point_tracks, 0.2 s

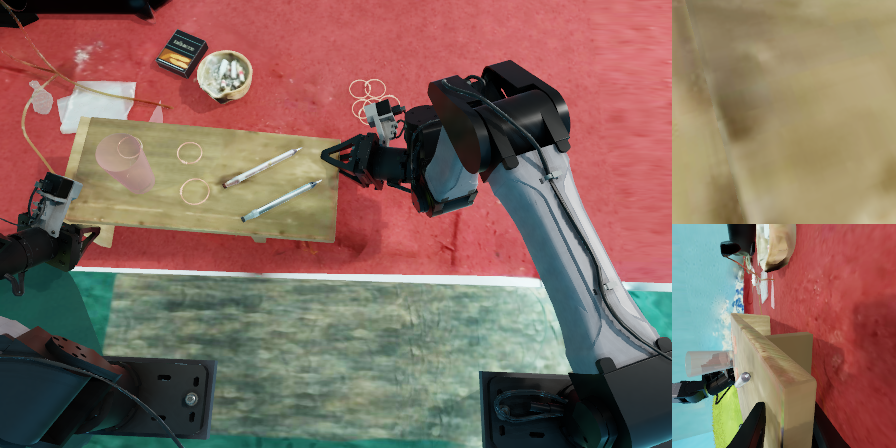R -7 -116 834, -91 -15 39, 34 30 89, 31. L -437 8 824, 26 -26 93, 92 37 -15, 31. Camera 848, -2 -30 -96
0: (397.0, 165.2, 0.787)
1: (326.7, 152.3, 0.811)
2: (336.6, 164.3, 0.857)
10: (25.9, 250.0, 0.713)
11: (97.9, 233.8, 0.820)
12: (73.3, 223.0, 0.828)

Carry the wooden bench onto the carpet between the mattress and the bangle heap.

0: (398.2, 157.4, 0.776)
1: (330.5, 146.9, 0.815)
2: (334.6, 151.2, 0.833)
10: (18.0, 243.2, 0.699)
11: (85.7, 221.1, 0.806)
12: (76.1, 216.2, 0.809)
